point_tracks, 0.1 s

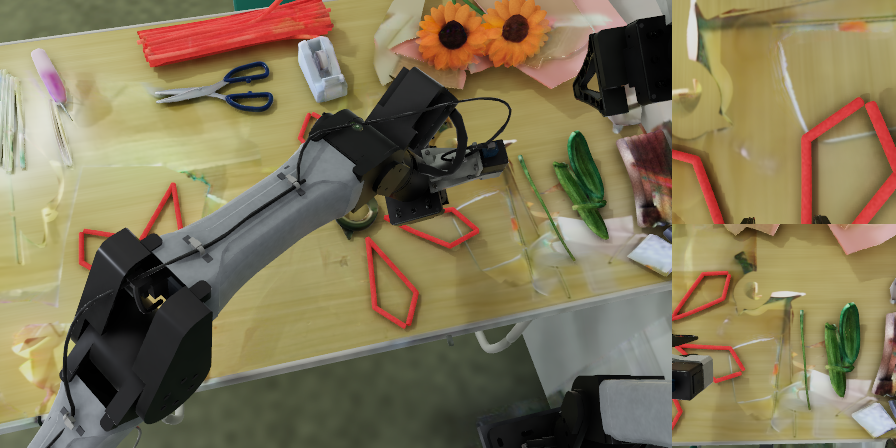R 274 -134 522, -12 0 99, 98 -19 12, 92. L 126 -44 738, 47 12 87, 17 96 -22, 27. Camera 703, 3 -46 -89
0: (736.1, 38.3, 0.403)
1: (573.8, 89.8, 0.515)
2: (683.9, 70.5, 0.528)
10: (397.0, 172.7, 0.633)
11: (435.2, 207.6, 0.733)
12: (427.8, 173.8, 0.743)

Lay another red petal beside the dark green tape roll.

0: (736.2, 38.5, 0.403)
1: (573.8, 89.7, 0.515)
2: (684.0, 70.5, 0.528)
10: (391.2, 152.6, 0.590)
11: (437.0, 183.8, 0.689)
12: (427.9, 151.0, 0.697)
